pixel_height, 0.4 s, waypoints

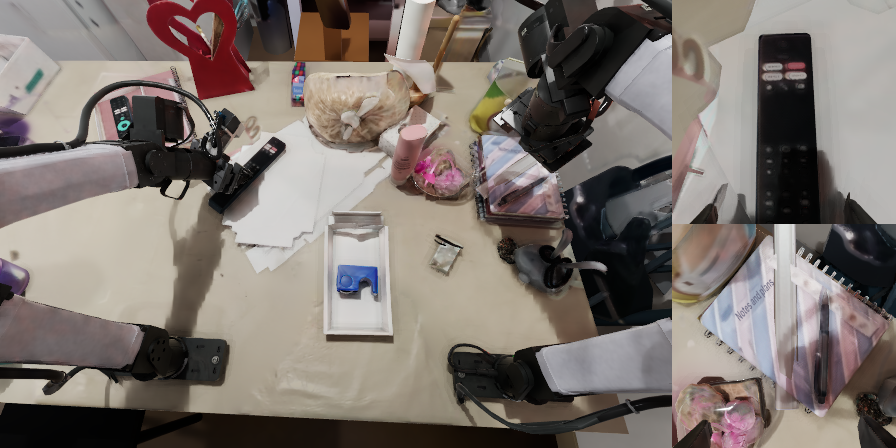R 330 399 306, 41 88 25, 54 -1 -84, 80. L -236 521 348, 36 80 48, 79 1 -61, 67. Camera 580, -2 93 37, 100 2 0

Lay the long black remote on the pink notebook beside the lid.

R531144181500501501501 L242175029495498501501
